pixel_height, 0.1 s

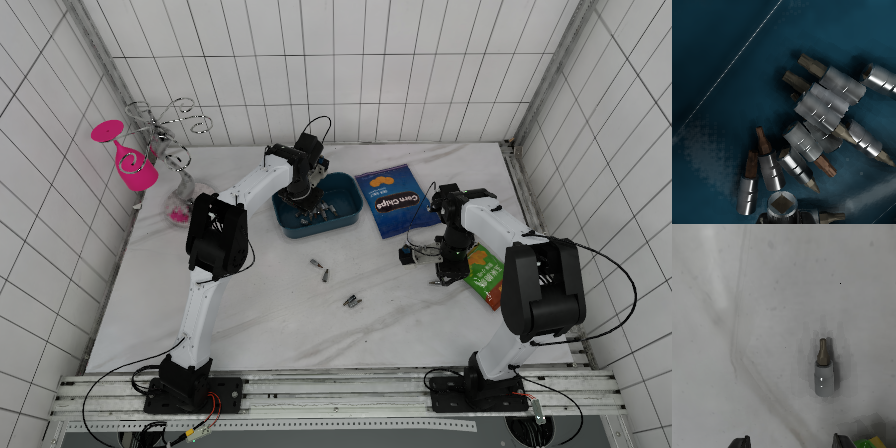R 252 844 427, 0 99 -13, 7 13 99, 35. L -87 856 645, 8 97 23, 86 5 -51, 11. Camera 909, 0 82 57, 100 1 0

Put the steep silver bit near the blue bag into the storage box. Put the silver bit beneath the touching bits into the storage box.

R444273053506486499499 L309206034503488492514
